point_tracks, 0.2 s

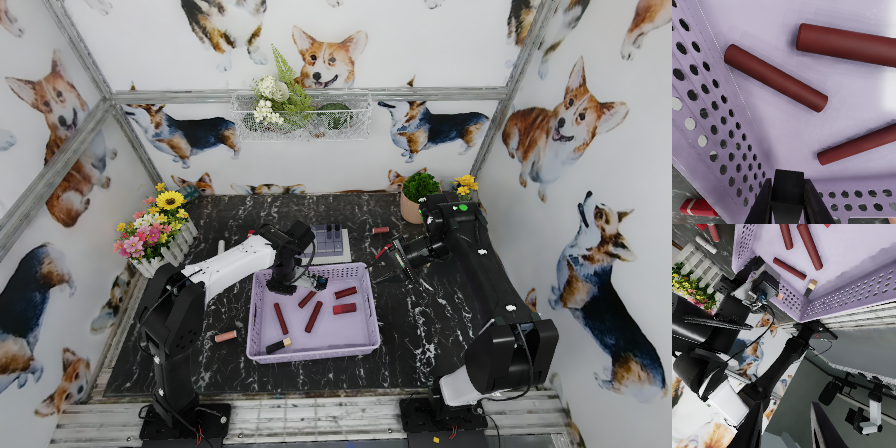R 86 109 704, -83 43 36, 44 90 -7, 34. L -134 175 902, -2 53 85, -20 83 -52, 21. Camera 889, 0 -64 -77
0: (424.6, 251.6, 0.660)
1: (369.2, 262.2, 0.706)
2: (380.0, 284.2, 0.702)
10: (283.9, 268.2, 0.800)
11: (287.1, 292.2, 0.891)
12: (291.1, 278.8, 0.912)

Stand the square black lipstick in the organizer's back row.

0: (424.5, 251.5, 0.660)
1: (369.2, 262.2, 0.706)
2: (380.0, 284.1, 0.702)
10: (278.7, 259.1, 0.769)
11: (290.0, 282.5, 0.863)
12: (292.0, 272.4, 0.878)
